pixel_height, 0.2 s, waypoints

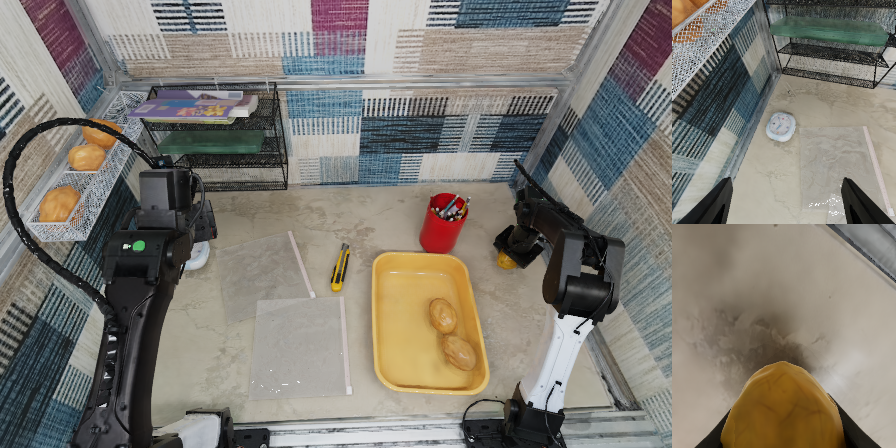R 488 852 583, 14 98 16, 62 4 -79, 54. L -292 522 446, -34 59 73, 93 11 34, 77. Camera 885, 0 77 64, 100 0 0

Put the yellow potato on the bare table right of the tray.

R509257020505500498476 L200226328486502498499
